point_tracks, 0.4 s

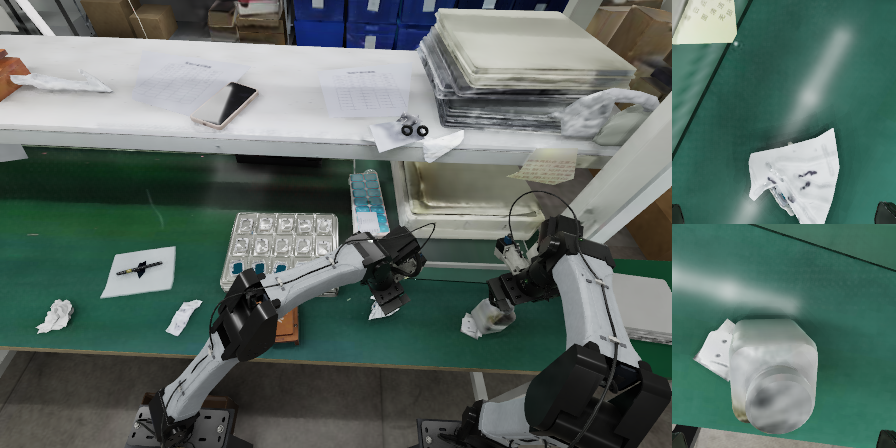R 405 166 743, 4 48 88, 97 -22 7, 92. L 127 168 819, 27 46 84, 43 72 -54, 92. Camera 1466, 2 -62 -79
0: (538.4, 278.8, 0.638)
1: (489.0, 301.7, 0.739)
2: (534.4, 290.3, 0.747)
10: (378.5, 274.7, 0.717)
11: (397.8, 309.5, 0.789)
12: (374.9, 272.5, 0.849)

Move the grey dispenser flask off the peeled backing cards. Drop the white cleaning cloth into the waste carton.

0: (528.1, 282.9, 0.683)
1: (481.9, 306.8, 0.778)
2: (525.4, 299.5, 0.788)
10: (384.7, 283.2, 0.755)
11: (398.8, 318.7, 0.823)
12: (377.3, 282.6, 0.885)
